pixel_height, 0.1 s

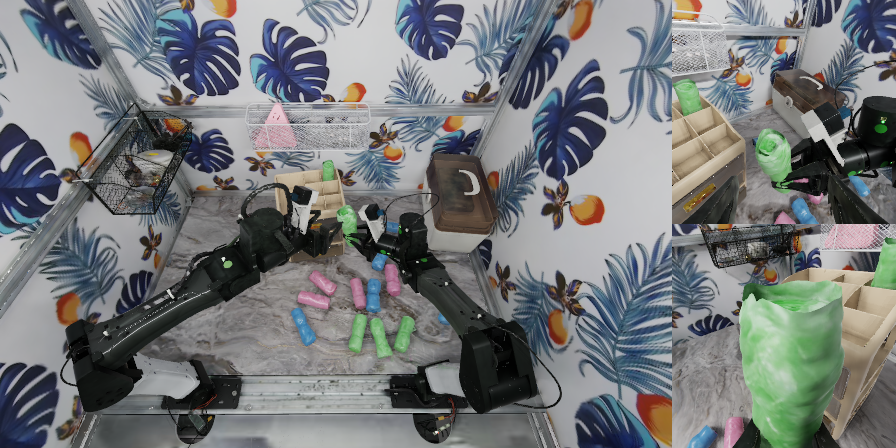R 37 629 469, -86 20 48, 51 12 86, 26. L -23 509 418, 67 23 70, 74 -16 -65, 67. Camera 886, 0 78 62, 100 0 0

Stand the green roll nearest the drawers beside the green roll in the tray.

R349226294515495504474 L326221374500500500501
